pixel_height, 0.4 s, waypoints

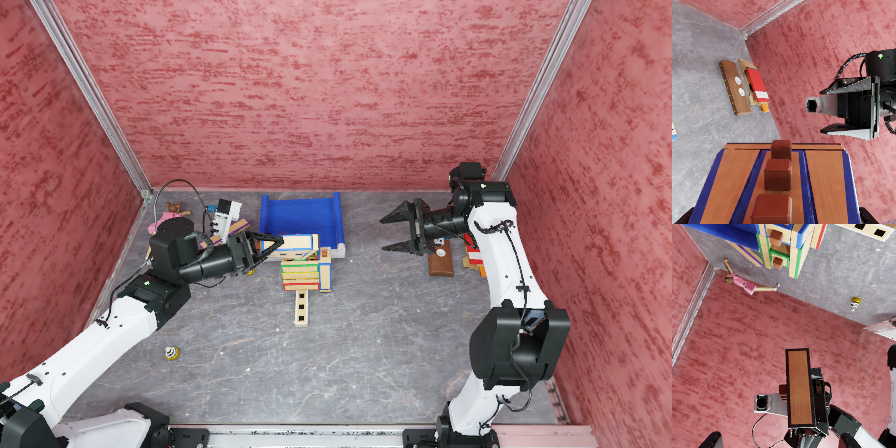R 109 605 471, -85 50 15, 5 35 -93, 56. L -125 599 434, 88 19 44, 36 -86 -35, 74. Camera 893, 0 77 64, 100 0 0

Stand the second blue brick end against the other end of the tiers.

R394236290496498501501 L257252278515505536460
